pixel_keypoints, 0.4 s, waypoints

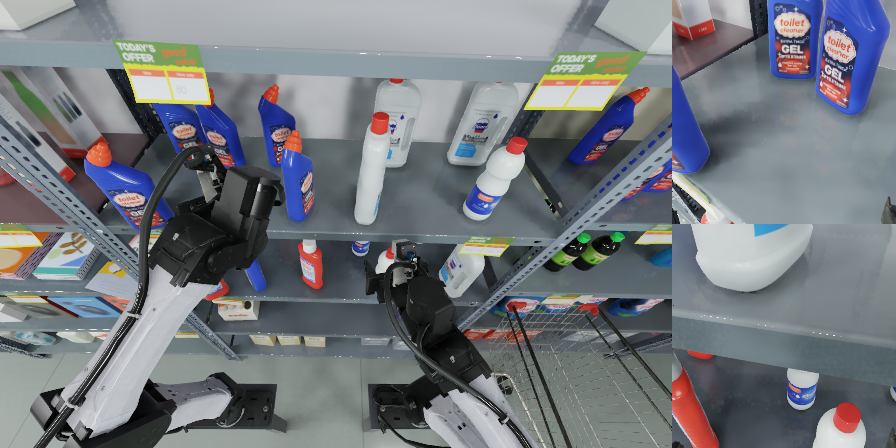R 119 87 637, -21 -58 79, 98 -15 16, 92. L -230 -57 525, -55 -44 71, 83 -41 38, 91. Camera 898, 2 -63 -78

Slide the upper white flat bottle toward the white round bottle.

R561540266517468295579465278 L380465607352423530307480478
